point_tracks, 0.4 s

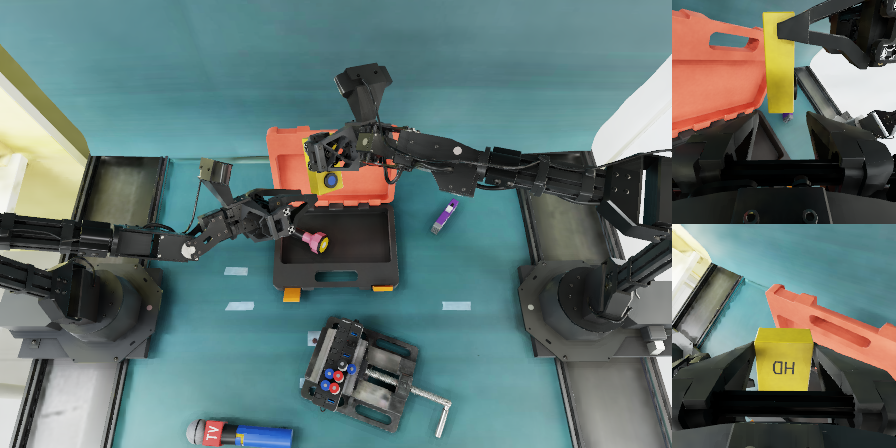R -22 -138 730, -57 -20 80, 80 -33 50, 54. L -57 -49 737, 79 -40 47, 58 20 -79, 50. Camera 873, -2 -42 -91
0: (366.8, 148.2, 0.634)
1: (305.3, 149.4, 0.711)
2: (340.2, 139.5, 0.748)
10: (242.1, 223.4, 0.680)
11: (313.9, 199.3, 0.709)
12: (293.2, 193.2, 0.764)

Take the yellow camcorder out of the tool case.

0: (366.9, 148.1, 0.634)
1: (315.3, 146.6, 0.722)
2: (331.2, 142.0, 0.738)
10: (251.0, 220.1, 0.688)
11: (321.7, 196.5, 0.718)
12: (300.5, 190.9, 0.773)
